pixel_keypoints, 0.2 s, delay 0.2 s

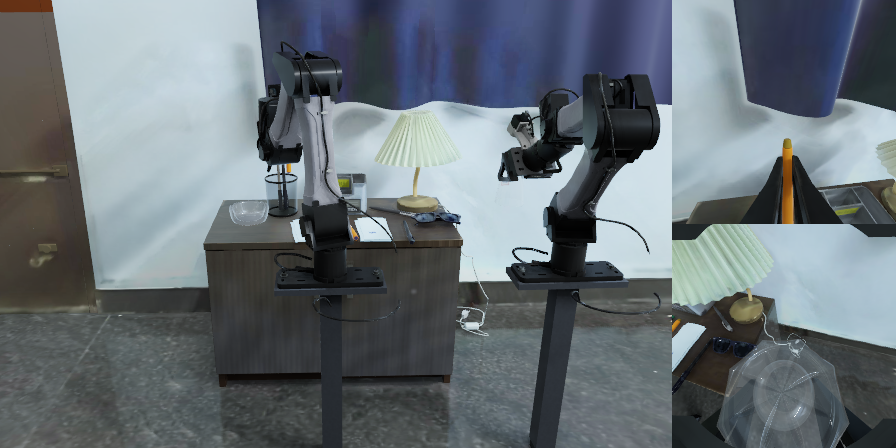R 412 -115 1376, -24 29 93, 96 -10 28, 60. L -125 -251 1496, 13 -39 91, 99 -3 -15, 10. Camera 691, -1 -94 -35

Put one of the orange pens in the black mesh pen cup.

R705396500663428501689425499 L443391516455370515446371514
